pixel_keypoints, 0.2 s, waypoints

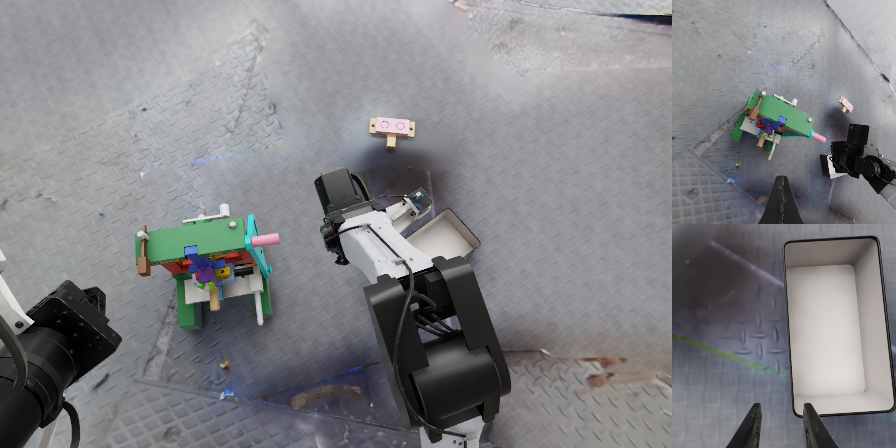R 93 31 832, 40 6 91, 56 78 -29, 32. L -238 73 451, -4 -37 93, 79 -57 -20, 0. Camera 875, 0 -36 -93

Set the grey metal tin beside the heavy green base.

R531526511544510511562546510 L187736500
